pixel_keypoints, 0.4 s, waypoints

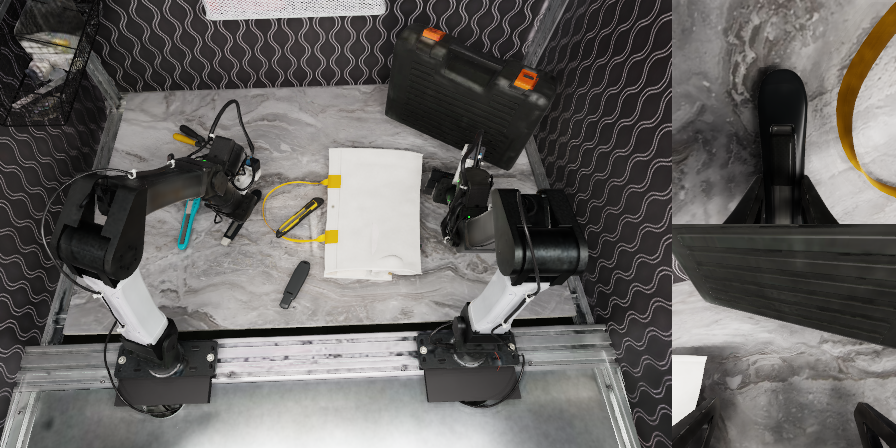R 279 -116 986, 8 -59 80, 98 21 6, 95. L -225 -29 999, 12 25 96, 91 36 -21, 26. Camera 885, -1 -47 -88

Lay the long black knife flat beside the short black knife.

R625469500592419500640435500 L385452476411482480398474478
